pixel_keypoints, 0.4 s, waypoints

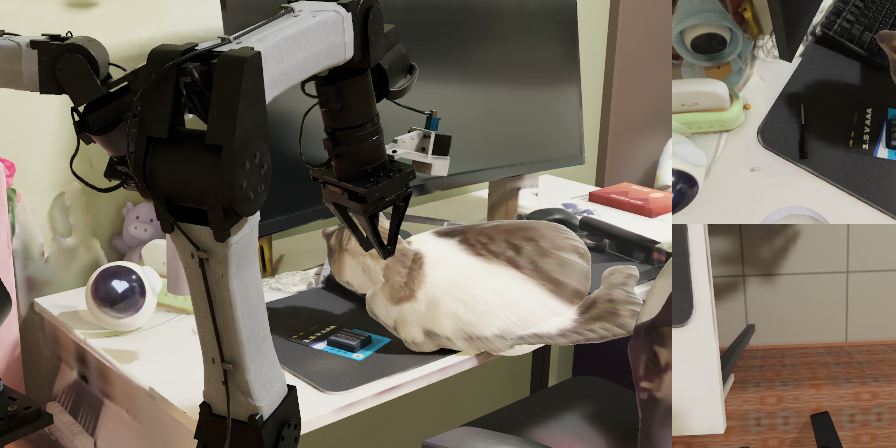R 44 21 1054, 20 88 42, 59 24 -77, 29. L -199 -44 1253, 29 41 87, 92 12 -37, 32. Camera 578, 0 -95 -30

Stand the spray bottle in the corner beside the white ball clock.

R520376500526521502556540498 L275337527318401536289400525
